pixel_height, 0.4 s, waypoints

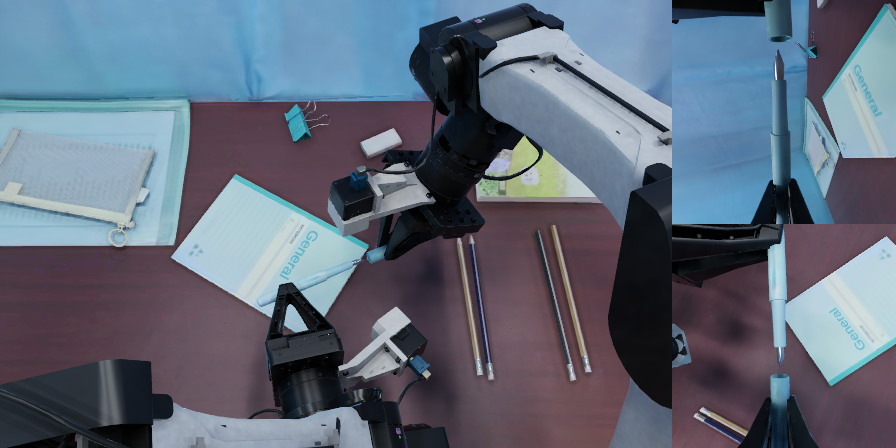R 35 581 254, -46 82 -34, -44 13 89, 12. L -69 569 194, -25 16 95, -8 98 -18, 10. Camera 706, -4 90 43, 100 4 0

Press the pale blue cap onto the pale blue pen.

R391246125500501499488 L294297135501500498490
